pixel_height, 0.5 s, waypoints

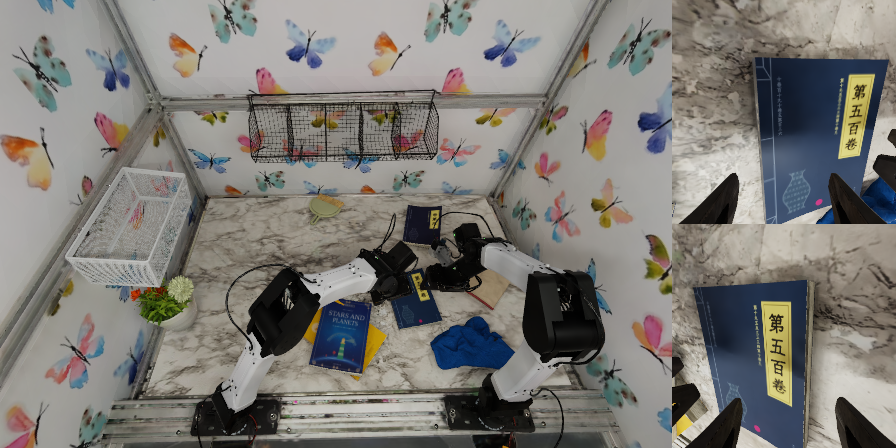R 285 823 444, -39 92 10, 92 38 13, 66. L 167 823 423, 35 91 22, 91 -39 15, 66. Camera 878, 0 77 64, 100 0 0

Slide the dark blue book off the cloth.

R427291033501499500499 L397297031500501500501
